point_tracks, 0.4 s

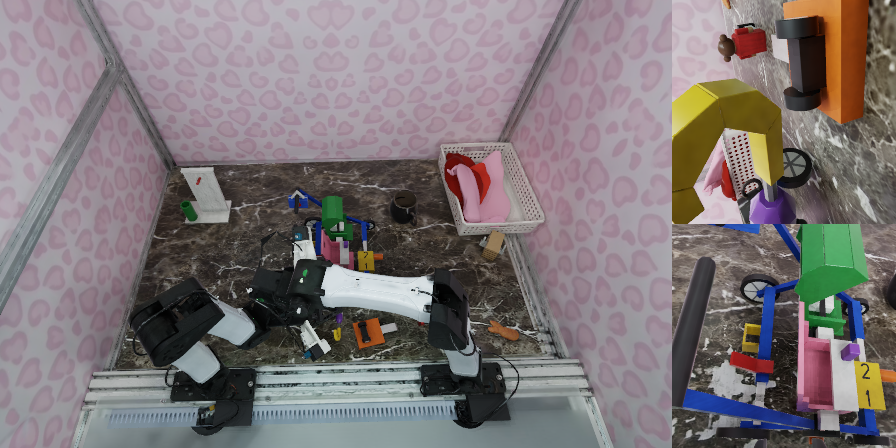R -49 88 868, 9 -32 94, 98 -15 -15, 21. L 1 223 947, 91 3 41, -36 52 77, 15. Camera 986, 0 -55 -83
0: (307.0, 286.0, 0.755)
1: (307.0, 262.6, 0.871)
2: (323.8, 260.3, 0.865)
10: (291.5, 313.8, 0.898)
11: (333.8, 312.9, 0.961)
12: (338.8, 308.2, 0.933)

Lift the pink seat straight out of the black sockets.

0: (308.5, 282.5, 0.768)
1: (310.6, 261.4, 0.885)
2: (326.8, 259.4, 0.878)
10: (291.2, 314.4, 0.898)
11: (334.4, 312.3, 0.956)
12: (337.2, 309.6, 0.941)
